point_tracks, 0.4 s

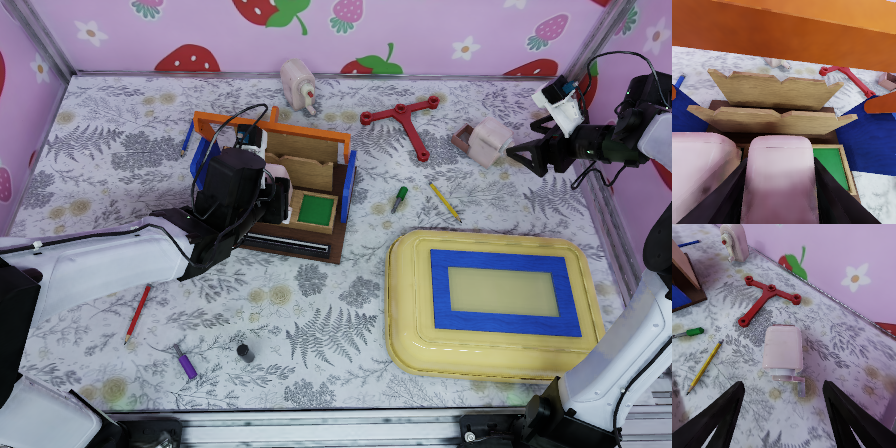R 354 -158 768, -57 -21 79, 70 -63 34, 80. L -116 -69 714, 20 -40 90, 98 11 -16, 56. Camera 696, 3 -47 -88
0: (596.0, 142.4, 0.673)
1: (511.8, 154.4, 0.751)
2: (540.9, 124.2, 0.785)
10: (240.9, 209.9, 0.607)
11: (290.0, 186.3, 0.708)
12: (248.2, 182.1, 0.720)

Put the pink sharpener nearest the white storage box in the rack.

0: (596.1, 142.2, 0.673)
1: (512.0, 154.0, 0.751)
2: (540.8, 124.2, 0.785)
10: (245.4, 208.1, 0.607)
11: (278.3, 189.2, 0.717)
12: (259.0, 186.4, 0.720)
